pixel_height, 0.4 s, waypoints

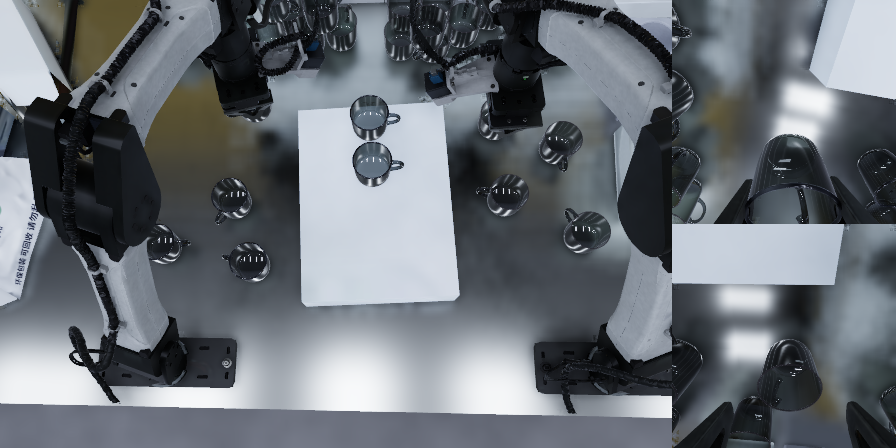R 184 774 376, 0 100 -1, -5 1 100, 80. L -177 761 394, -1 100 -1, 23 -1 -97, 52. Camera 851, -7 96 25, 100 7 0

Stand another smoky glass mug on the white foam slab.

R504102084501502500501 L247093111501500499489
